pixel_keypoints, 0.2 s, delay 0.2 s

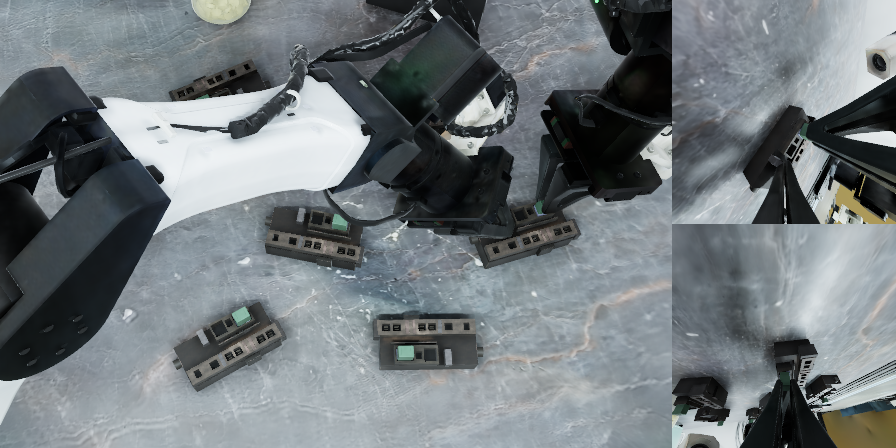R 197 -25 714, -29 53 79, 27 84 -47, 10. L 152 0 720, 67 40 63, 68 1 -73, 0. Camera 701, 1 -37 -93

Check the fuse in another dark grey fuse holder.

R781358497711441510719472519 L576437525653526529634526527
